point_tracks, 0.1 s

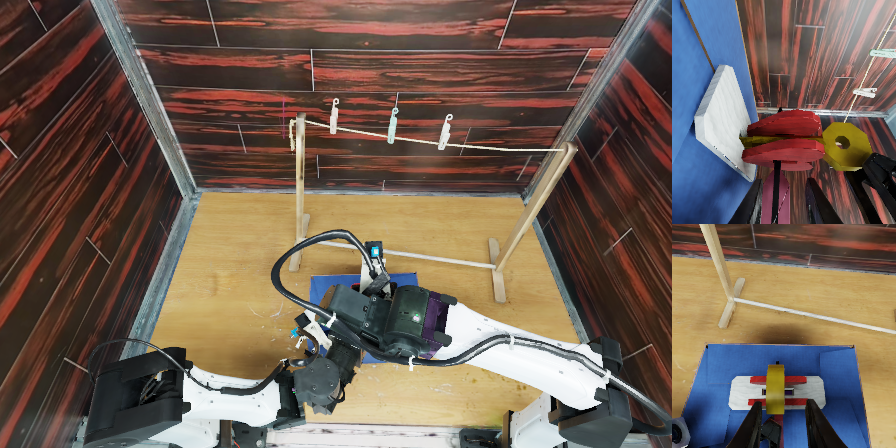R 67 123 671, -1 -20 98, 100 -4 0, 33. L 56 178 710, 46 -70 55, -4 -64 -77, 32. Camera 893, 0 -63 -78
0: (379.3, 318.1, 0.553)
1: (357.0, 289.5, 0.671)
2: (385.2, 288.2, 0.671)
10: (336.8, 367.6, 0.644)
11: (364.2, 306.6, 0.691)
12: (363.8, 318.2, 0.730)

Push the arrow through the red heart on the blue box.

0: (379.4, 324.2, 0.528)
1: (356.4, 292.0, 0.646)
2: (386.1, 291.1, 0.645)
10: (332.8, 375.2, 0.637)
11: (359.0, 312.5, 0.686)
12: (357.9, 324.2, 0.727)
